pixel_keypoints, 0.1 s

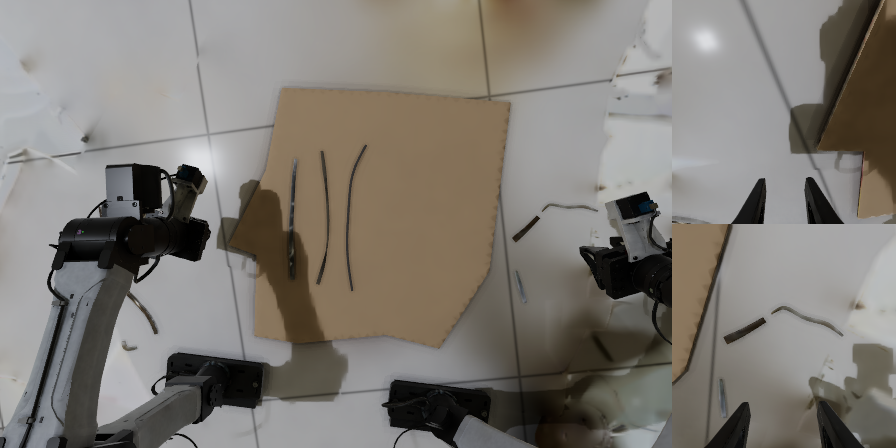R 438 39 609, -5 -30 95, 95 -31 -5, 49. L -256 16 685, 9 -2 100, 96 26 -9, 30. Camera 746, -5 7 -100

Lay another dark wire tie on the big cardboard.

R828584500741546500785525500 L296530481351527486324512484
